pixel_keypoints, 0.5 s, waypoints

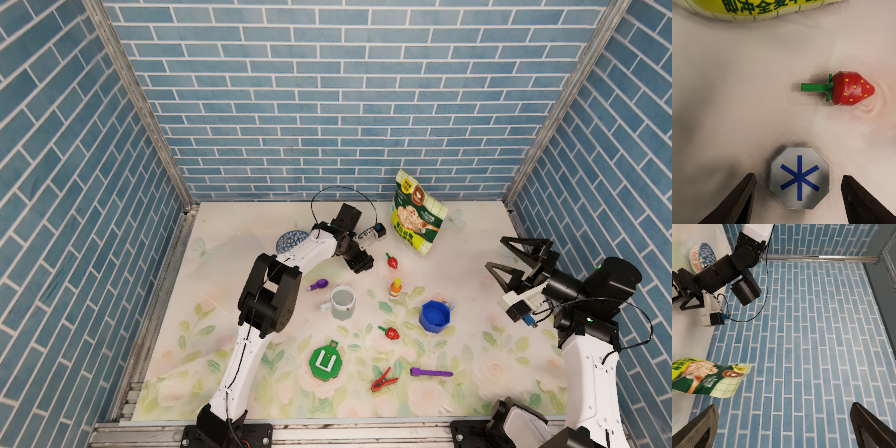R 335 64 705, -79 -47 40, -2 -62 -78, 91. L 87 103 1053, 49 33 81, 46 69 -56, 65. Camera 916, 1 -63 -77

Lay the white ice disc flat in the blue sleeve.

R723594500653567500672523500 L511538517536572513520539517
